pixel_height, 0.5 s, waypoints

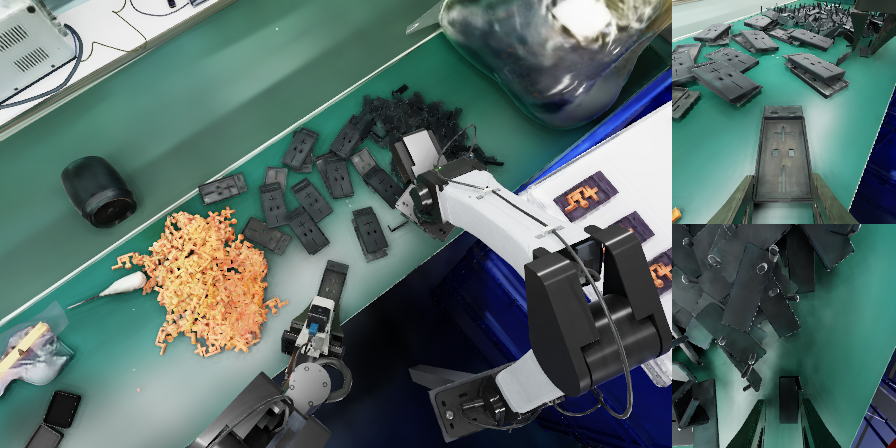R 167 766 237, 14 98 15, 78 -1 -62, 27. L -21 765 69, 25 41 88, 96 -1 -27, 41. Camera 779, 0 96 28, 100 0 0

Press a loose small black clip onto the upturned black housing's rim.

R429216014499501500480 L326308010499501500490
